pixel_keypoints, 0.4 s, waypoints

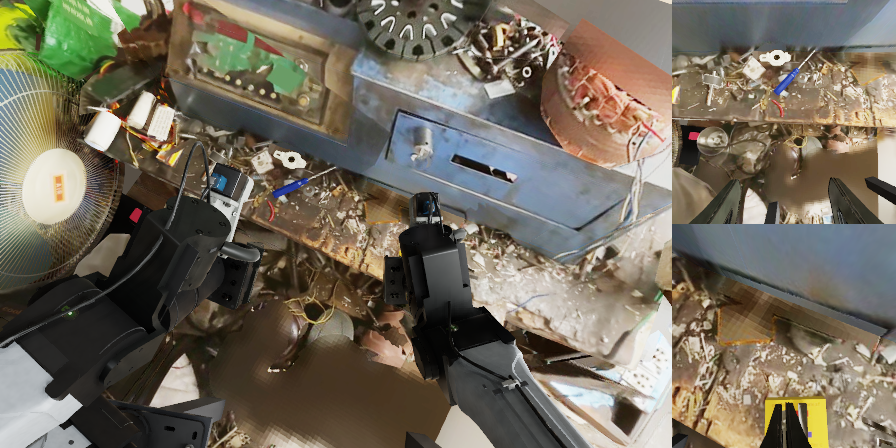R 111 43 693, -2 -34 94, 100 -3 1, 4. L -125 22 588, 22 -29 93, 92 36 -11, 63. Camera 708, 0 -29 -96

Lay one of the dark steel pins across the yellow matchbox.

R592601507568544506582543506 L351585500432545500369507500
